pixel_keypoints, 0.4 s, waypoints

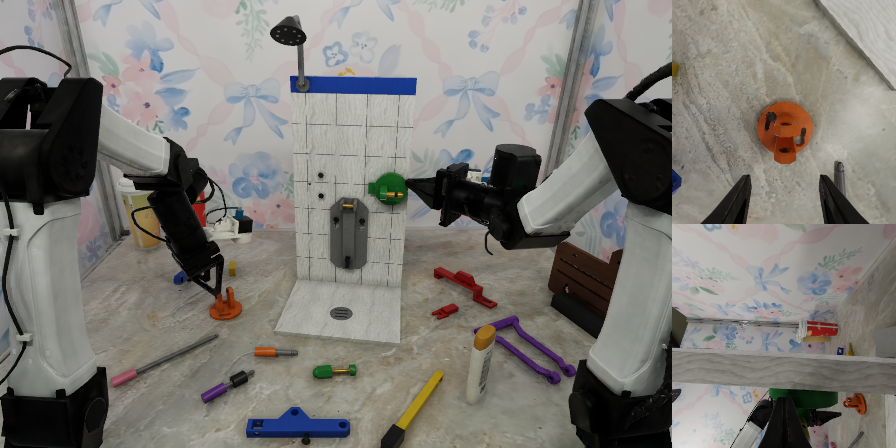R 143 -75 775, -76 -29 58, 0 89 45, 0. L -235 107 777, 21 83 52, 59 32 -74, 49. Camera 484, 1 -92 -40

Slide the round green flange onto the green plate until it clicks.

R623475508561443502560463503 L349507500383599497367574502
